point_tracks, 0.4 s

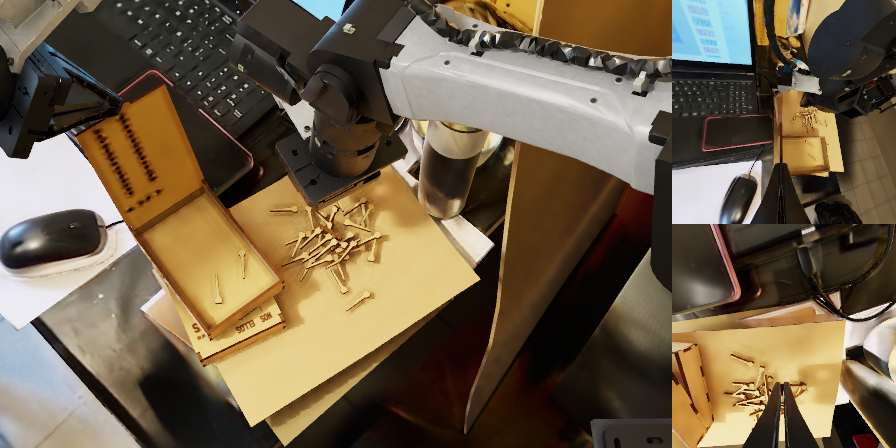R -3 -37 753, -10 33 94, 85 -46 25, 6. L -183 -96 616, 65 3 76, 61 58 -55, 3. Camera 748, 0 -43 -90
0: (346.4, 131.6, 0.640)
1: (321.5, 191.6, 0.750)
2: (344.0, 179.9, 0.756)
10: (-49.9, 76.6, 0.525)
11: (111.8, 110.5, 0.610)
12: (99.1, 96.5, 0.622)

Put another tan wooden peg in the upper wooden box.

0: (350.7, 120.6, 0.621)
1: (322.2, 180.2, 0.731)
2: (341.7, 170.3, 0.737)
10: (-49.8, 76.7, 0.525)
11: (111.0, 109.7, 0.611)
12: (99.8, 97.4, 0.621)
